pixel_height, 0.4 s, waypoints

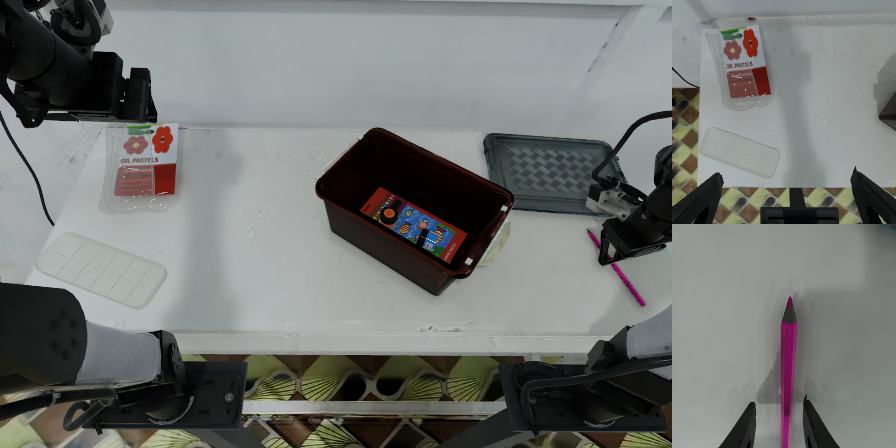R 522 636 377, 0 100 -3, 97 1 26, 31. L -273 333 399, 1 88 48, 100 1 -2, 92. Camera 654, 1 82 58, 100 -2 0

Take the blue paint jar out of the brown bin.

R622237059510500496501 L112114321
